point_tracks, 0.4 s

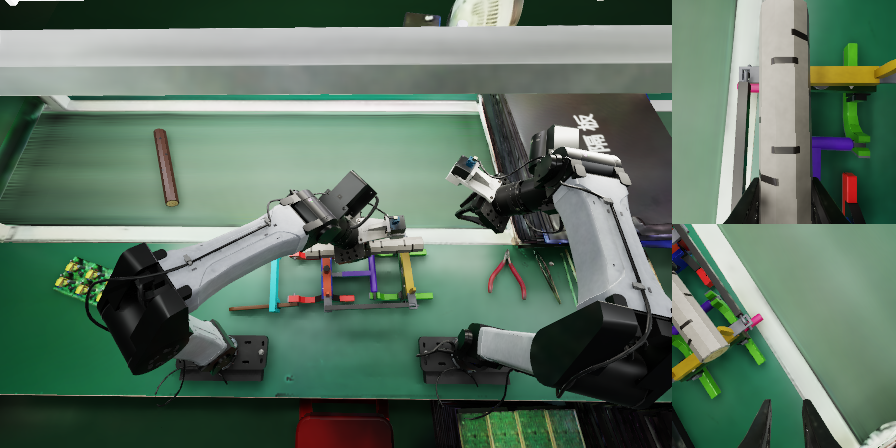R 269 -28 649, -42 14 90, 55 -75 38, 24. L 66 51 682, 49 31 82, 7 92 -38, 36. Camera 773, -2 -38 -92
0: (517.9, 198.1, 0.541)
1: (459.6, 218.3, 0.640)
2: (467.8, 203.0, 0.657)
10: (340.0, 231.4, 0.583)
11: (367.0, 259.0, 0.671)
12: (364.4, 235.2, 0.692)

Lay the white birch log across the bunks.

0: (518.0, 198.0, 0.541)
1: (459.7, 218.2, 0.640)
2: (467.9, 202.9, 0.657)
10: (341.3, 236.2, 0.586)
11: (368.2, 256.2, 0.679)
12: (367.5, 247.6, 0.686)
